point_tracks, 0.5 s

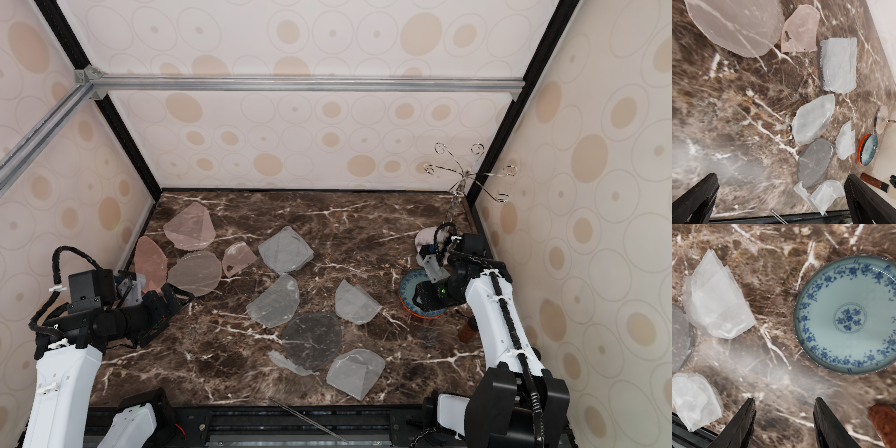R 215 186 823, -29 37 88, 94 -9 34, 39. L -357 195 749, 34 7 94, 70 -69 -20, 94. Camera 893, 2 -63 -78
0: (452.5, 289.7, 0.717)
1: (413.2, 301.4, 0.813)
2: (433.5, 297.3, 0.833)
10: (127.5, 321.5, 0.637)
11: (192.5, 294.5, 0.738)
12: (161.7, 326.7, 0.761)

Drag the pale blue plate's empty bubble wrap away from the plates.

0: (424.2, 305.9, 0.696)
1: (388.7, 314.2, 0.796)
2: (410.1, 306.6, 0.816)
10: (111.7, 319.5, 0.632)
11: (173.5, 287.1, 0.742)
12: (145.3, 325.6, 0.756)
